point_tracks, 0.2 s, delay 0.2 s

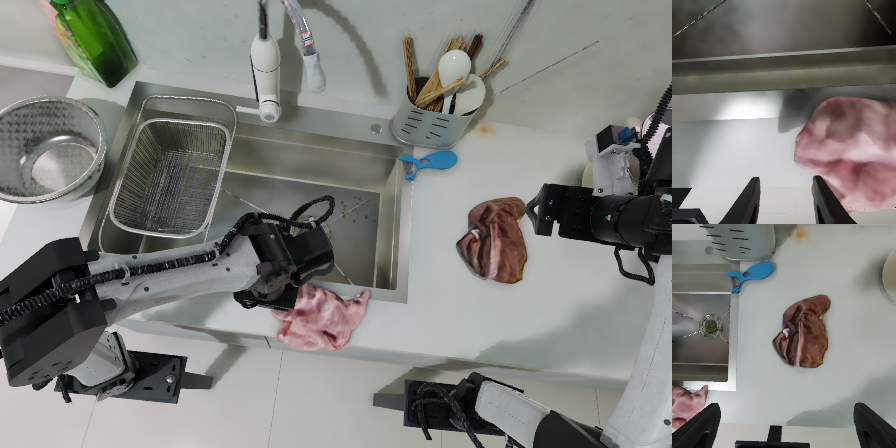R 332 -16 601, -6 -10 99, 99 13 7, 94. L -125 135 768, -13 39 91, 98 20 6, 37. Camera 819, 10 -37 -92
0: (626.8, 220.0, 0.482)
1: (526.5, 207.8, 0.596)
2: (600.8, 217.8, 0.605)
10: (267.6, 279.4, 0.659)
11: (283.9, 299.7, 0.769)
12: (253.5, 293.8, 0.766)

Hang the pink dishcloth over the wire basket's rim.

10: (271.0, 282.6, 0.672)
11: (288.1, 301.1, 0.784)
12: (259.0, 295.4, 0.782)
